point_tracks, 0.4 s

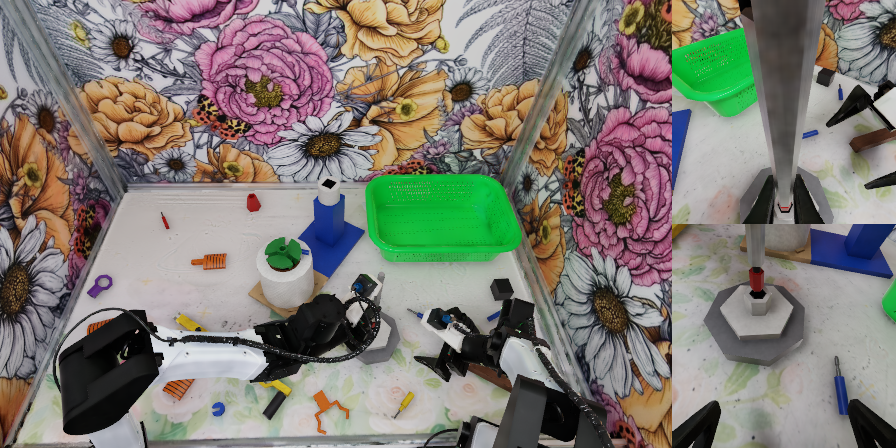R 195 242 863, -69 2 73, 47 -76 46, 92. L 74 168 815, 70 -21 68, 65 58 -49, 13. Camera 876, 0 -65 -76
0: (482.1, 350.0, 0.776)
1: (418.4, 362.7, 0.837)
2: (437.7, 315.7, 0.889)
10: (330.0, 331.7, 0.734)
11: (378.8, 313.9, 0.807)
12: (367.2, 302.5, 0.823)

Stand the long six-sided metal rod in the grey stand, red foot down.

10: (328.6, 333.1, 0.732)
11: (375.5, 312.3, 0.808)
12: (368.6, 305.4, 0.818)
